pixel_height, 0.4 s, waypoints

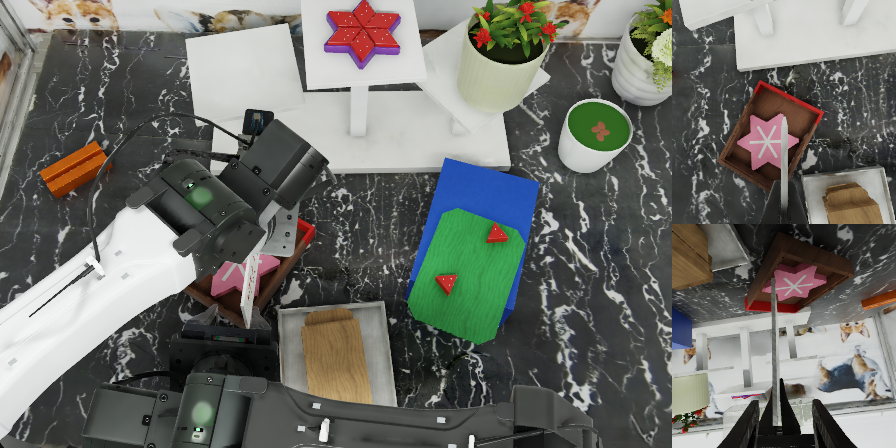R -116 650 209, -2 58 82, -99 -12 6, 39. L -99 649 330, -4 87 50, 99 10 -8, 3. Camera 836, -1 90 44, 100 1 0

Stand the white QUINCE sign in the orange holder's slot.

R241327189500502497501 L221190200496511505497
